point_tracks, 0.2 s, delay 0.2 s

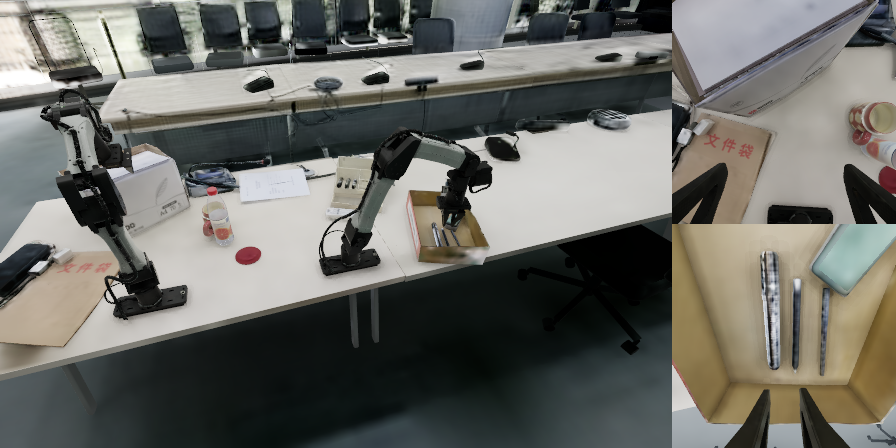R 384 -4 1196, -2 80 60, 100 4 -1, 24. L -674 -158 1058, -13 42 90, 96 -18 23, 94. Camera 849, 0 -78 -63
0: (456.0, 193.1, 1.124)
1: (441.6, 222.7, 1.196)
2: (454.6, 223.2, 1.195)
10: (94.7, 147.5, 0.951)
11: (134.3, 169.3, 1.071)
12: (92.9, 174.7, 1.045)

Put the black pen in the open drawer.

0: (458.1, 194.2, 1.129)
1: (443.9, 223.1, 1.205)
2: (456.7, 223.4, 1.203)
